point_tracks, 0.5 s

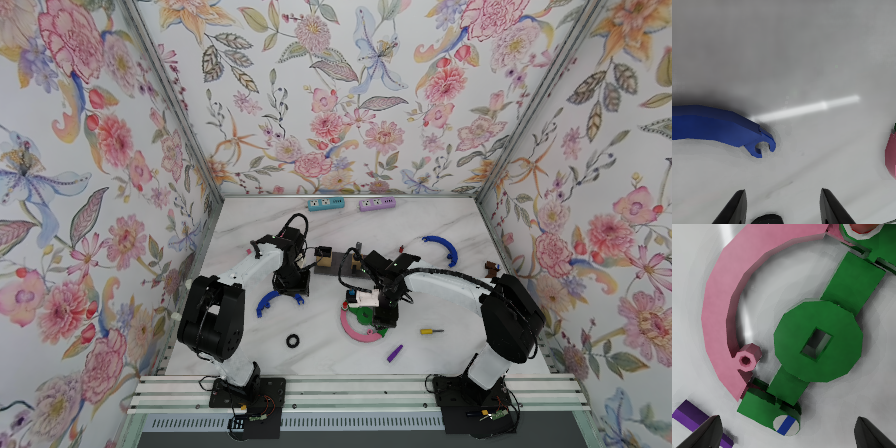R 131 278 849, -15 71 69, 13 -67 73, 75. L -112 219 881, 21 66 72, 97 -7 -23, 41. Camera 892, 0 -63 -77
0: (390.3, 294.2, 0.766)
1: (378.8, 330.3, 0.814)
2: (379.4, 301.8, 0.883)
10: (287.5, 273.0, 0.795)
11: (309.6, 293.3, 0.875)
12: (291.5, 293.5, 0.888)

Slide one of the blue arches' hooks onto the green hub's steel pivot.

0: (382.1, 292.2, 0.760)
1: (364.8, 322.7, 0.823)
2: (380.1, 298.5, 0.879)
10: (271.2, 273.7, 0.797)
11: (293.8, 294.2, 0.877)
12: (280.1, 285.9, 0.905)
